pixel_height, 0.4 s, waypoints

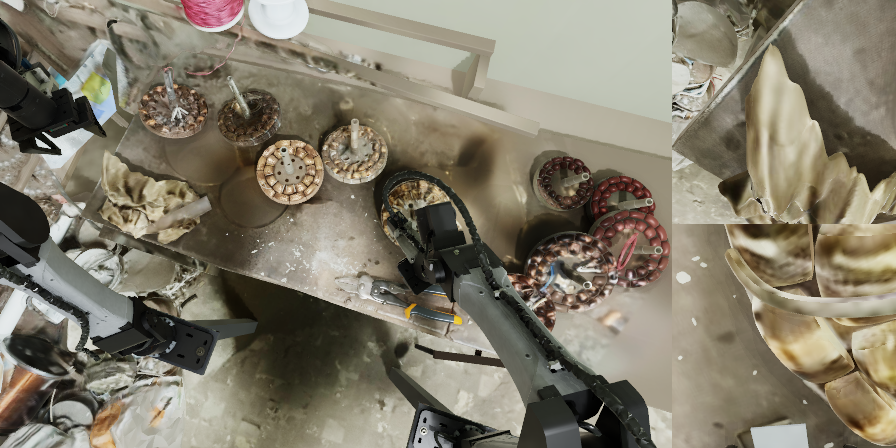R 164 749 97, -9 99 12, 84 1 55, 41. L -472 616 312, 4 100 -5, 91 -2 41, 83. Camera 762, 0 97 24, 100 -1 0

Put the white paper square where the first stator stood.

R412266006502500500499 L076138146503500503501
